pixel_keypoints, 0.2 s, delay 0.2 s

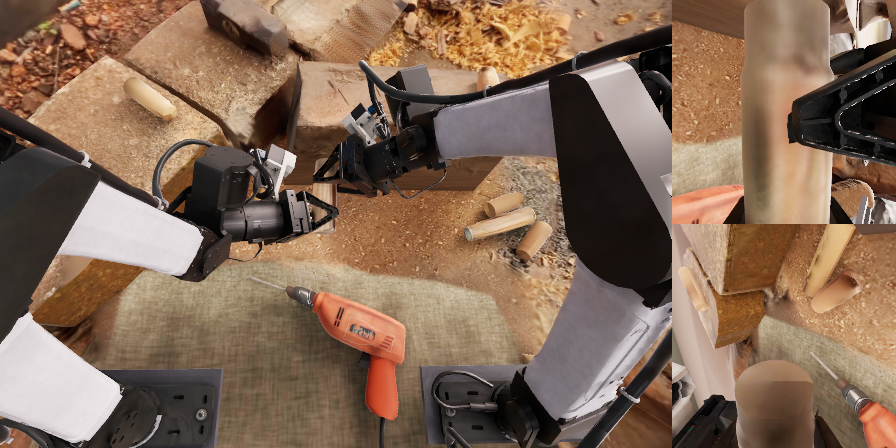R -14 -70 594, -79 23 57, 61 27 74, 40. L -20 -12 577, 81 -7 59, 56 -23 -80, 42. Camera 768, 2 -36 -93

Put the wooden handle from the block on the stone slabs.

R553402501474422484508452518 L420493502495480515481492490
